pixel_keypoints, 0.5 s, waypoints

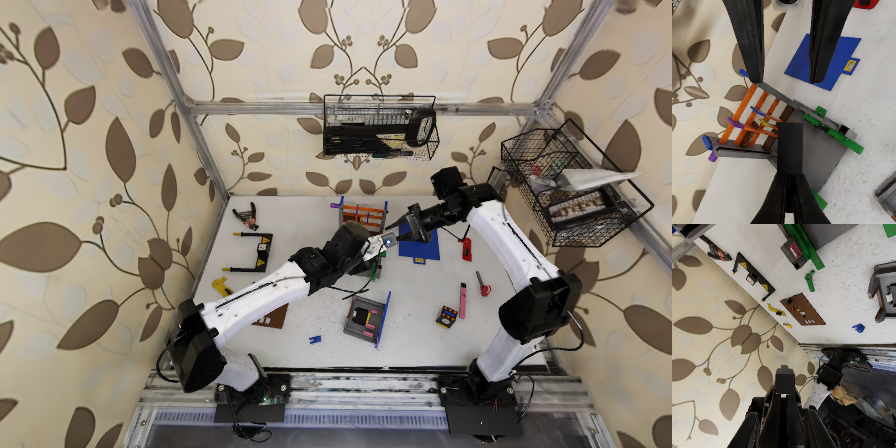R 154 25 754, -81 35 47, 39 92 -2, 28. L 80 59 763, 45 -17 88, 39 92 -3, 7. Camera 889, -1 -63 -78

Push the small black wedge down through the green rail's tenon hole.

R599491502552502501561530500 L511551501530538501528528501
